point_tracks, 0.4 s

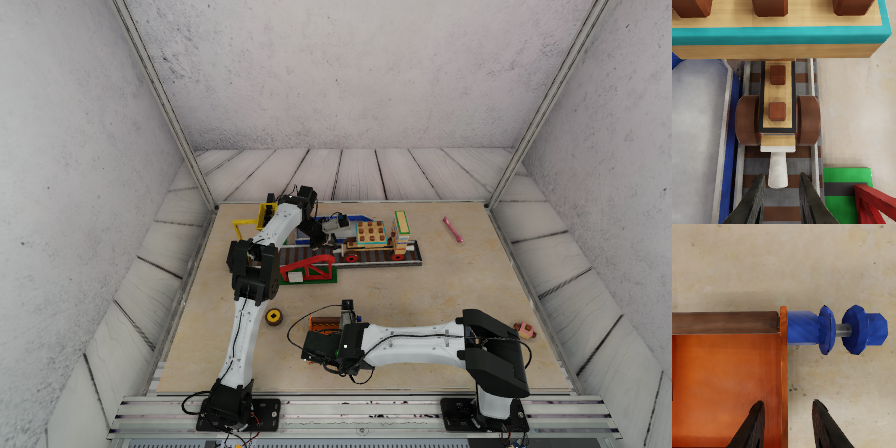R 29 316 796, 1 19 98, 100 -1 -1, 33. L -4 69 1001, 64 50 59, 3 74 -67, 25. Camera 880, -1 -66 -75
0: (348.2, 351.6, 0.678)
1: (337.0, 341.1, 0.796)
2: (356.7, 341.0, 0.796)
10: (310.4, 226.8, 0.931)
11: (334.9, 249.6, 0.986)
12: (334.5, 239.2, 1.016)

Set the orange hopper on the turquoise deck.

0: (347.4, 350.9, 0.689)
1: (336.4, 341.0, 0.807)
2: (356.0, 341.1, 0.806)
10: (310.4, 226.5, 0.930)
11: (335.0, 249.2, 0.985)
12: (334.5, 238.7, 1.016)
